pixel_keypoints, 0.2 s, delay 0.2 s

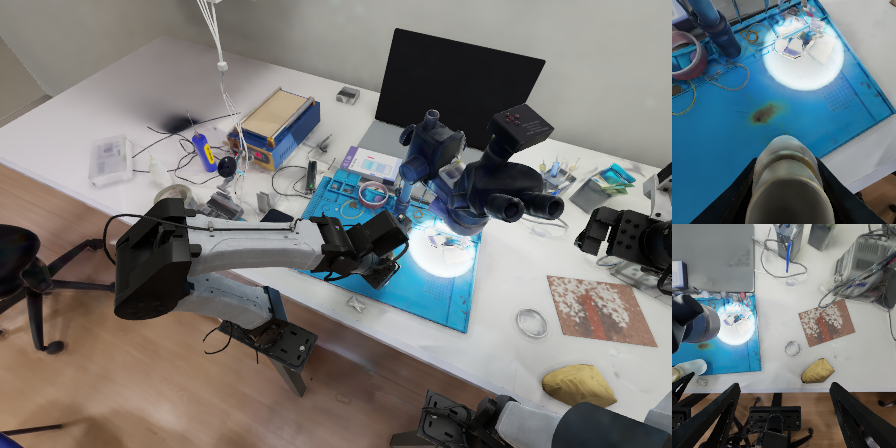R 426 44 474, 17 19 97, 90 37 -23, 95. L 101 89 699, 42 19 89, 65 63 -43, 56. Camera 719, 1 -58 -81

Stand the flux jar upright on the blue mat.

L530561518554572527543556502
